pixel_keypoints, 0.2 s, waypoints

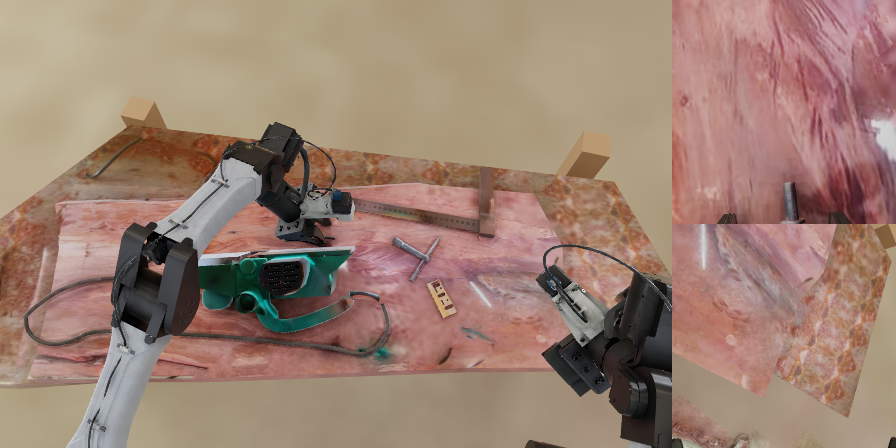R 337 134 686, 20 -9 98, 72 -66 -21, 92. L -24 16 986, 58 49 65, -17 85 -49, 42. Camera 893, 0 -47 -88

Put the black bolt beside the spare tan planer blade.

R786699500720694501792611499 L447462504484535504491488505
